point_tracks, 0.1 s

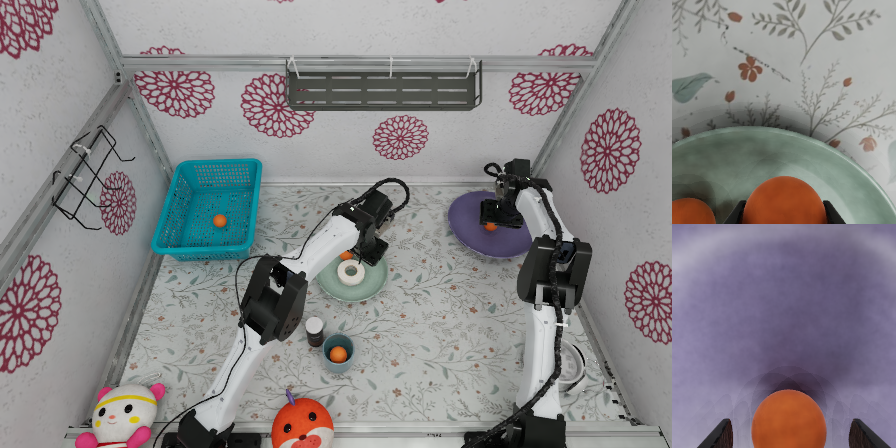R 458 -6 1082, 6 30 95, 99 12 -10, 62. L 91 82 996, 22 36 90, 78 49 -39, 38. Camera 880, 0 -63 -78
0: (508.3, 207.8, 0.968)
1: (478.3, 220.2, 1.086)
2: (507.1, 223.5, 1.078)
10: (362.6, 240.0, 0.888)
11: (378.7, 260.1, 0.985)
12: (361.0, 248.9, 1.007)

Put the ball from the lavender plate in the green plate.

0: (506.6, 210.2, 0.975)
1: (482.2, 223.1, 1.091)
2: (500.5, 225.2, 1.086)
10: (363.8, 244.2, 0.894)
11: (378.6, 263.6, 0.992)
12: (362.9, 253.8, 1.012)
